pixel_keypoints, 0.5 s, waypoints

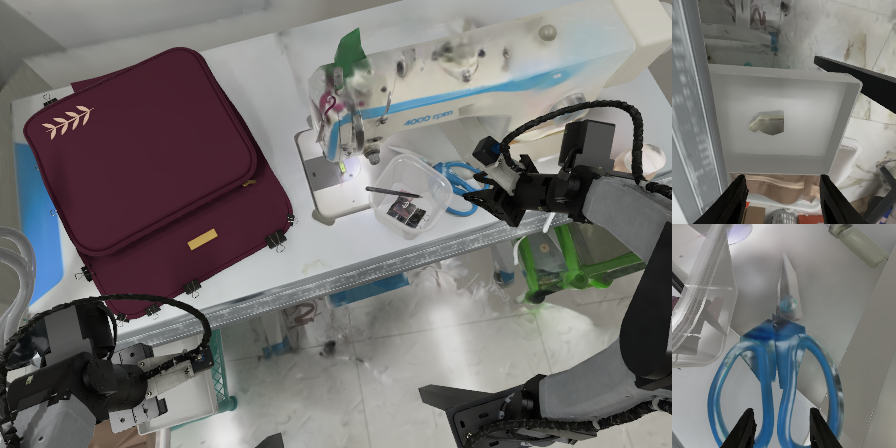R 239 -62 778, -59 -12 80, 52 -82 26, 39. L -278 245 688, 1 32 95, 36 88 -30, 54. Camera 751, -1 -31 -95

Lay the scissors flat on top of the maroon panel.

R701458513628472510644430513 L282743500326779499313703501
